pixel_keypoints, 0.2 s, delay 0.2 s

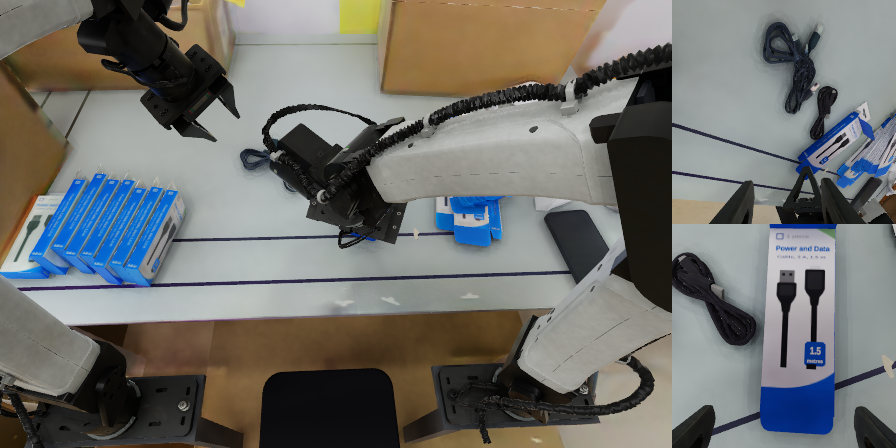R 38 -21 600, 13 3 99, 95 29 -14, 90. L -166 -145 532, 30 31 90, 70 -71 1, 43. Camera 554, 2 -55 -83

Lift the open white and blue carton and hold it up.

R519473510498468509560493504 L330269511404335506376377506
